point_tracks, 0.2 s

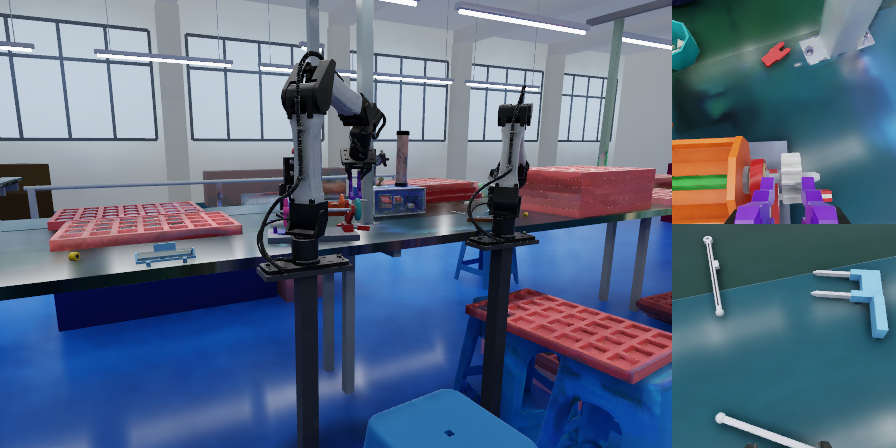R 620 -78 1668, -14 42 90, 98 -5 18, 26. L 60 -151 1322, -8 62 78, 99 -2 12, 35. Camera 288, 0 -98 -18
0: (508.0, 189.4, 1.561)
1: (487.2, 204.5, 1.664)
2: (497.8, 204.0, 1.672)
10: (359.9, 146.6, 1.228)
11: (363.6, 175.7, 1.325)
12: (346.3, 175.8, 1.318)

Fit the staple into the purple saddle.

0: (512.6, 187.3, 1.583)
1: (494.7, 201.8, 1.692)
2: (505.7, 201.0, 1.695)
10: (360.9, 144.5, 1.237)
11: (358.3, 171.4, 1.338)
12: (352.1, 171.5, 1.335)
